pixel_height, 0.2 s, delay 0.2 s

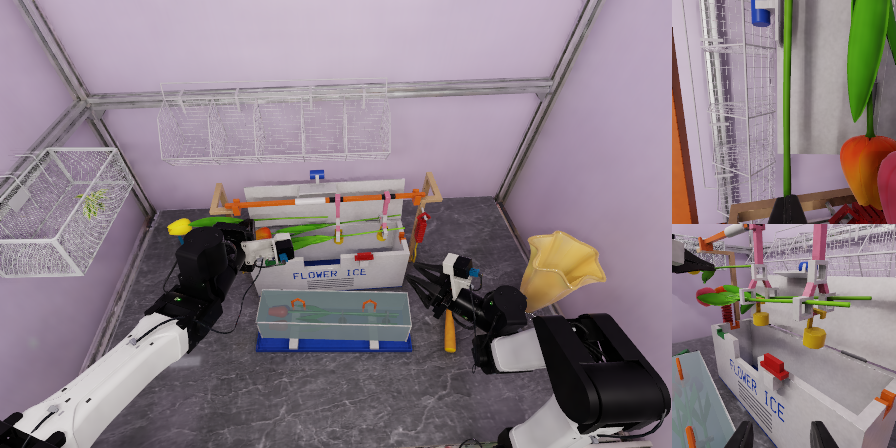R 166 622 415, -81 -9 58, 58 0 81, 35. L -184 526 473, 15 20 97, 2 98 -21, 2. Camera 809, -1 74 67, 100 1 0

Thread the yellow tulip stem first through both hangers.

R415273187500500500501 L250225281500500500498
